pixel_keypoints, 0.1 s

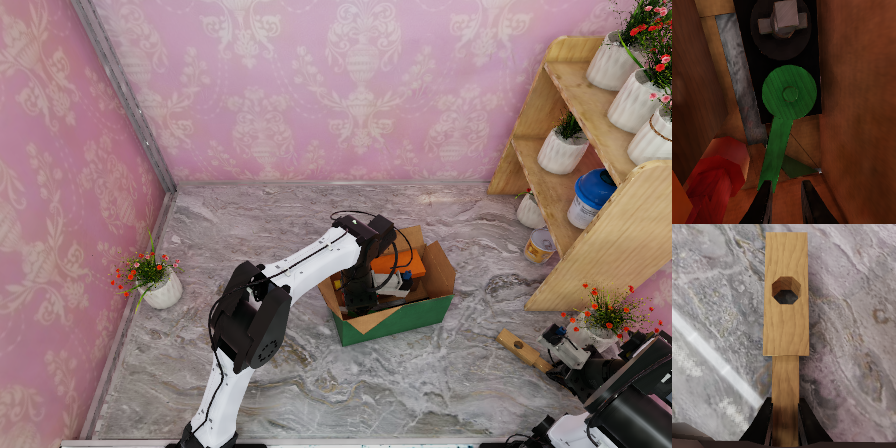R 468 318 854, -33 29 90, 72 -54 44, 17. L 57 188 895, 12 70 71, 11 70 -71, 22. Camera 891, 0 -62 -78

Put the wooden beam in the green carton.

R769725500714726503719714497 L521576498528638495524610502
